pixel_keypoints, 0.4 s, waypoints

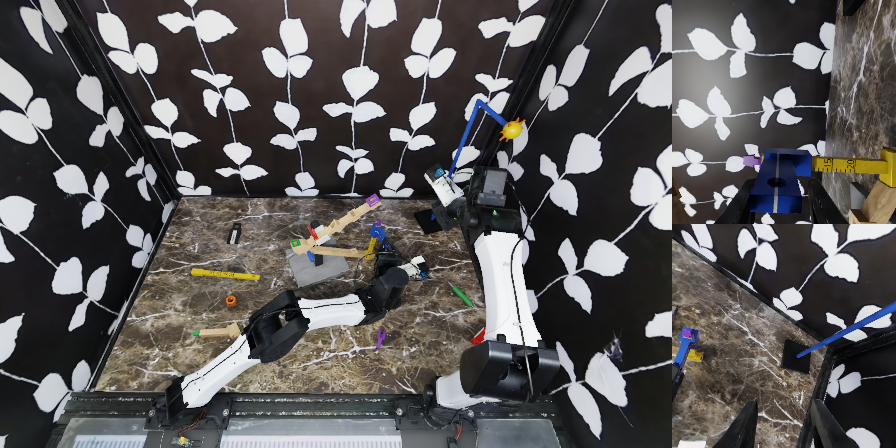R 270 -54 783, -13 -23 97, 83 -56 -2, 39. L 148 64 906, 5 -74 67, -5 66 75, 37. Camera 892, 1 -64 -77

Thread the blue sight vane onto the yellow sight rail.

R629482500593479500614458500 L549598550545554544548541554
